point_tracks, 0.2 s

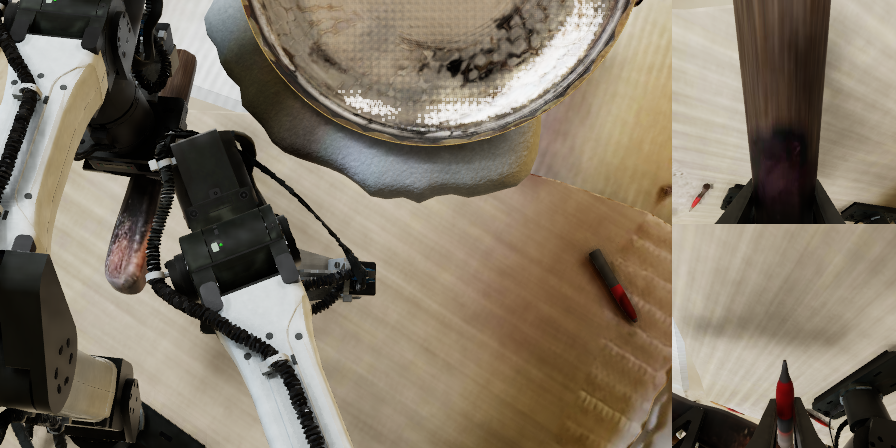R -88 51 928, -11 12 99, -2 99 -12, 12. L -179 -54 982, 12 38 92, 98 10 -17, 34. Camera 1058, 0 -25 -97
0: (241.7, 270.1, 0.810)
1: (240.4, 262.5, 0.930)
2: (239.3, 297.3, 0.926)
10: (111.7, 108.0, 0.872)
11: (178.5, 170.6, 0.977)
12: (125.4, 165.6, 0.986)

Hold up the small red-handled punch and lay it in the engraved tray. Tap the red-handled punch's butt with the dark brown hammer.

0: (234.4, 265.2, 0.795)
1: (233.2, 264.8, 0.915)
2: (232.3, 286.9, 0.912)
10: (98.8, 106.7, 0.841)
11: (157.8, 164.8, 0.950)
12: (137.5, 165.8, 0.953)
